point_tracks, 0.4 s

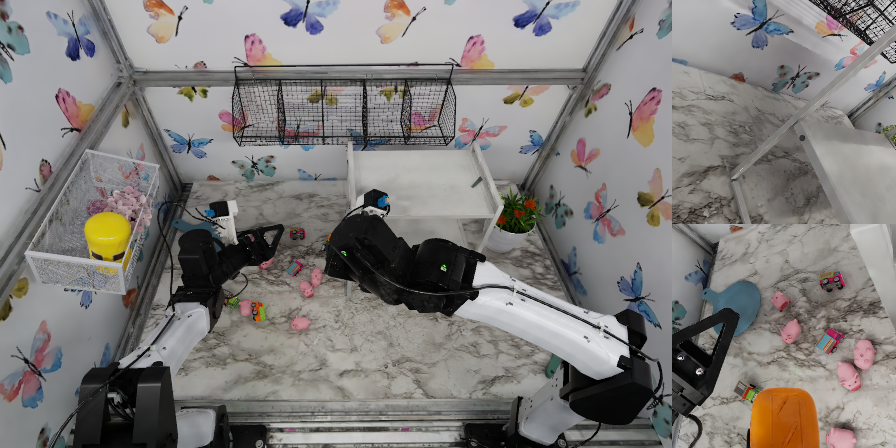R 4 44 650, -41 -18 89, 86 25 44, 26. L -148 16 807, 58 -51 63, 69 -11 -72, 68. Camera 872, 1 -63 -77
0: (371.7, 268.6, 0.543)
1: (326.9, 246.1, 0.640)
2: (348.9, 251.7, 0.660)
10: (226.7, 262.7, 0.732)
11: (280.2, 229.2, 0.776)
12: (258.1, 232.9, 0.839)

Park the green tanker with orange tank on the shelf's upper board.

0: (385.2, 258.5, 0.526)
1: (345.5, 232.1, 0.629)
2: (366.8, 235.6, 0.643)
10: (241.6, 248.1, 0.769)
11: (287.0, 220.3, 0.844)
12: (259.7, 228.7, 0.891)
